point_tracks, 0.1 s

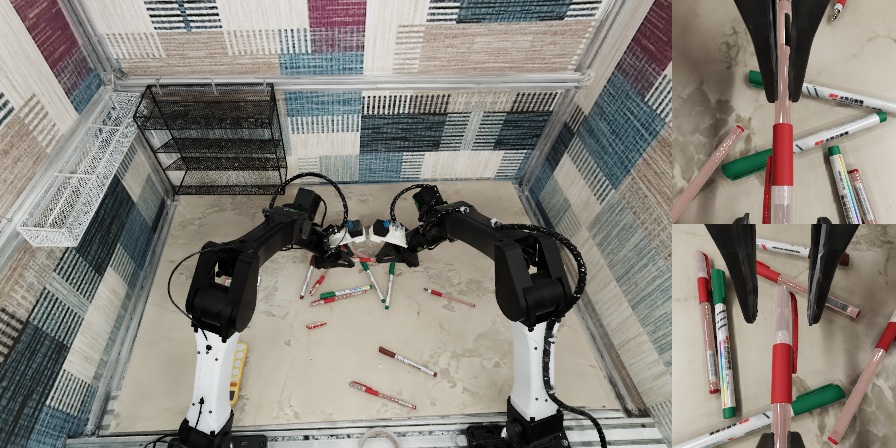R 117 87 955, -74 44 51, -2 -77 64, 8. L 32 89 955, 74 42 53, 2 77 -63, 31. Camera 880, -1 -63 -78
0: (421.2, 238.0, 0.894)
1: (381.8, 262.1, 0.946)
2: (380.7, 253.2, 0.964)
10: (312.7, 240.1, 0.891)
11: (349.0, 266.8, 0.939)
12: (348.2, 250.3, 0.971)

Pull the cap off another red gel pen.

0: (421.2, 238.1, 0.894)
1: (381.6, 260.9, 0.948)
2: (380.8, 254.5, 0.961)
10: (312.9, 240.1, 0.891)
11: (349.1, 266.2, 0.940)
12: (348.4, 251.0, 0.970)
